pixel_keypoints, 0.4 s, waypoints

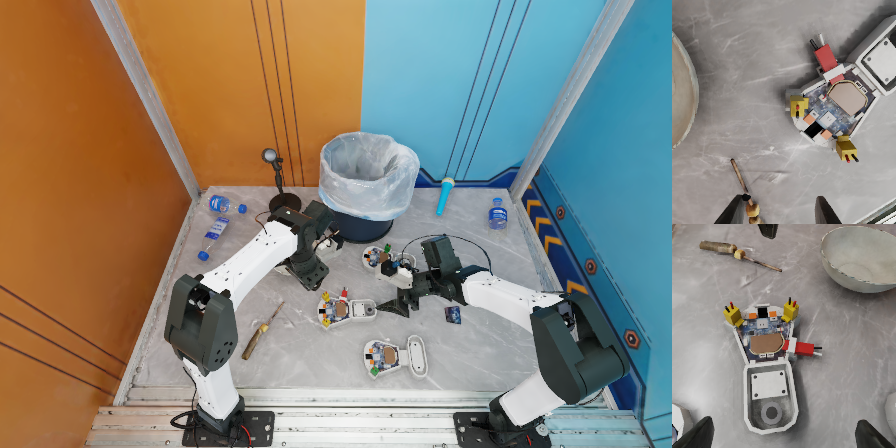R 116 175 862, -81 28 51, 12 -79 61, 82. L -64 146 852, 9 59 80, 69 54 -48, 40. Camera 882, -1 -63 -77

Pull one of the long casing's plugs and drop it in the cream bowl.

R574596538535647520531590527 L466549485482592492468573487
